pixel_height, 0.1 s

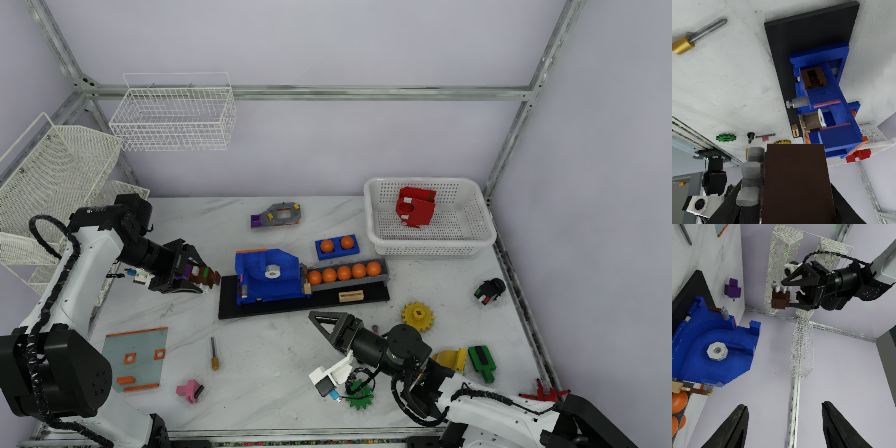R -27 674 324, -87 1 49, -14 -96 -22, 52. L -286 683 422, 55 83 11, 2 -15 99, 49. Camera 891, 1 76 65, 100 -1 0

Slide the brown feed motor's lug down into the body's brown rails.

R317320216500500500501 L209273182490487500456
